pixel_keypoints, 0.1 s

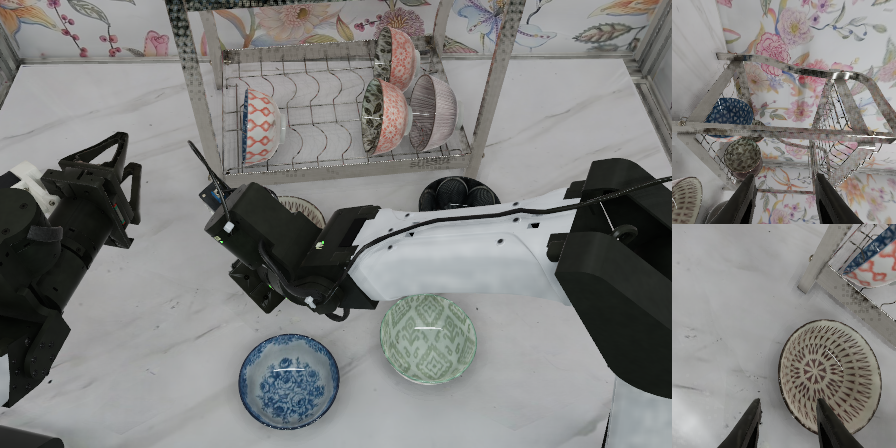R -89 38 731, -33 -5 94, 70 -68 21, 40. L -235 -75 658, 24 -76 61, -4 -63 -77, 44. Camera 708, 0 -58 -81

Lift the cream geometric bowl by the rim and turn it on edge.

R442560530398563522430518522 L237524500283371504300428498
